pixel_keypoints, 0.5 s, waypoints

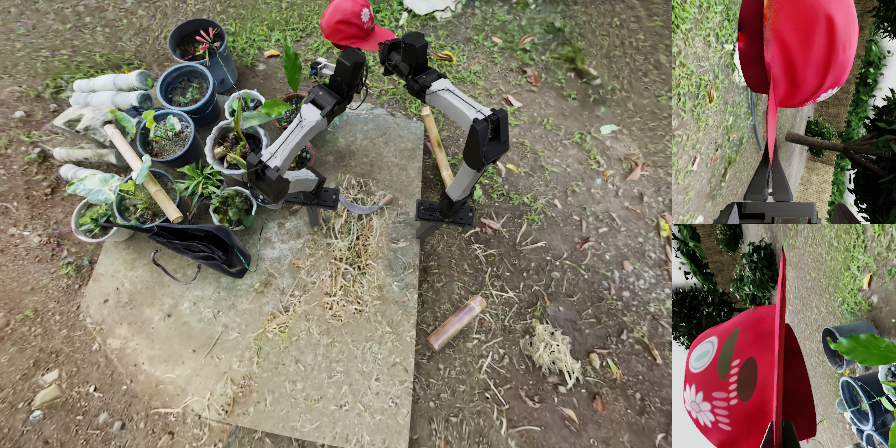R 144 -569 984, -42 -75 52, -3 58 82, 3. L 60 -479 899, 23 -79 57, 2 -58 -81, 51. Camera 1578, 1 -28 -96

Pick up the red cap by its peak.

R564261499544230502544236494 L512288500521239504519272496
